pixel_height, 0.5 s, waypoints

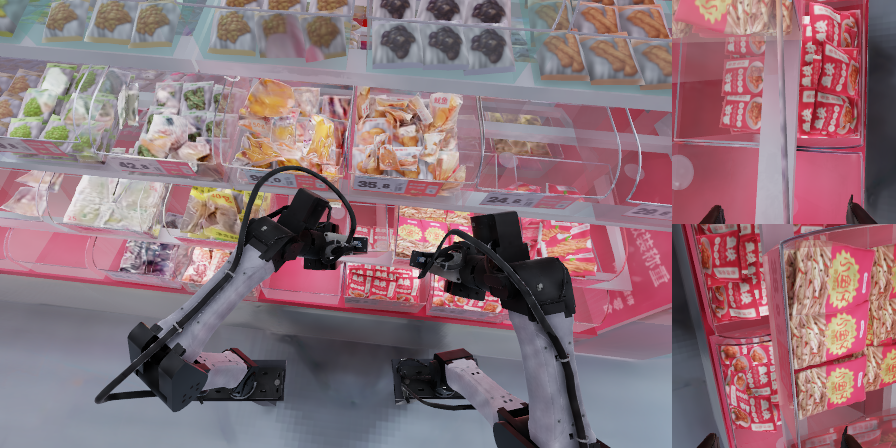R 250 627 293, -9 87 49, 19 -47 86, 53. L 19 688 364, 55 78 29, -3 37 -93, 52. Camera 1025, 2 85 53, 100 -2 0

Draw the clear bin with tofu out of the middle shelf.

R451268397500500500499 L337252306499498503499
